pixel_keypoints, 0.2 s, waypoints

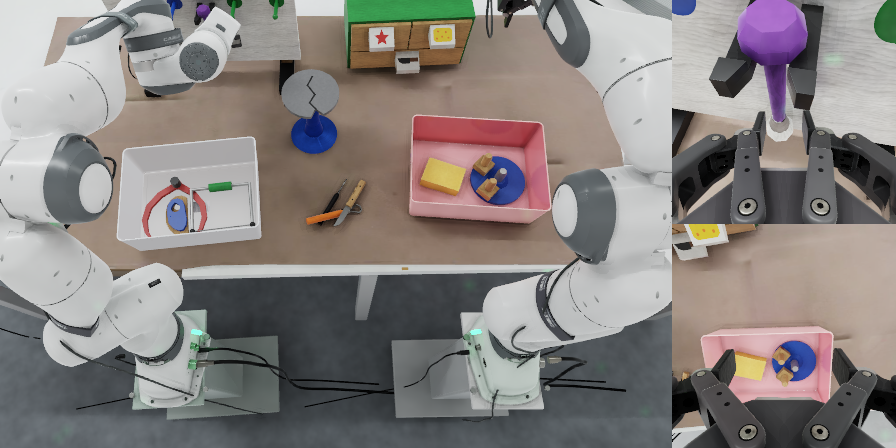R 388 -399 976, 3 33 94, 99 9 -6, 88. L -300 -453 1204, -13 -45 89, 98 -18 5, 36. Camera 1110, -1 -38 -92

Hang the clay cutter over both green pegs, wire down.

L373235495387224495368228495
